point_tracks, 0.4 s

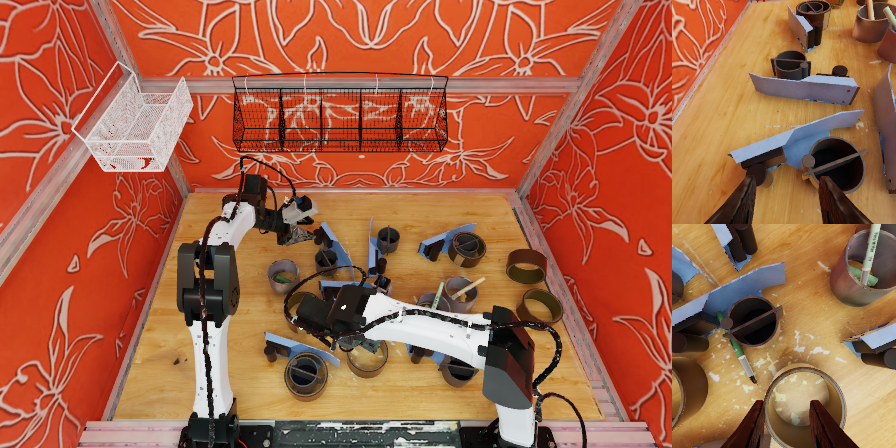R 70 226 810, 25 20 95, 86 41 -31, 33. L -70 14 987, 82 20 53, 15 83 -54, 46. Camera 894, 0 -64 -77
0: (356.3, 328.2, 0.696)
1: (356.5, 318.3, 0.818)
2: (377.3, 330.0, 0.801)
10: (270.3, 220.3, 0.924)
11: (311.8, 239.4, 0.970)
12: (309.1, 219.4, 1.005)

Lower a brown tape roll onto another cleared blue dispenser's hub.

0: (334.4, 349.9, 0.694)
1: (339.4, 333.9, 0.816)
2: (359.7, 345.4, 0.800)
10: (262.5, 216.9, 0.969)
11: (302.3, 237.7, 1.005)
12: (301.4, 219.7, 1.046)
